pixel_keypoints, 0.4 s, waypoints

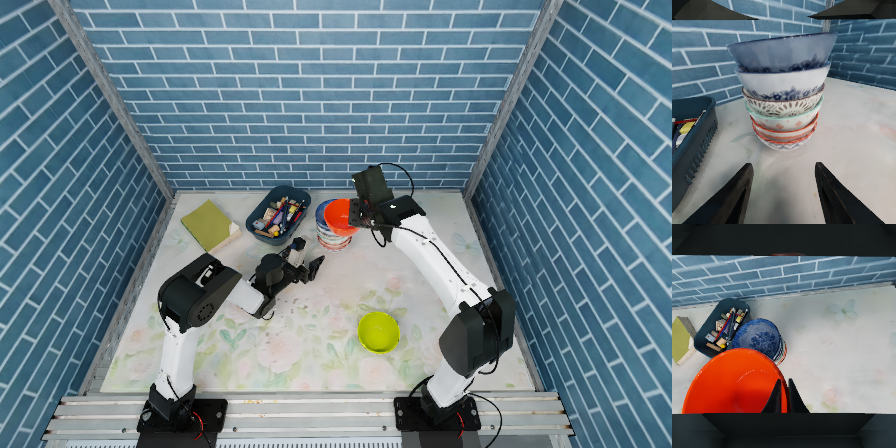R 73 -32 831, -10 -8 99, 99 7 11, 9. L -70 91 981, 63 -47 62, 77 50 -41, 64. Camera 883, 0 -64 -77

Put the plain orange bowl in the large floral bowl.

R525466528513465525521466524 L450576500
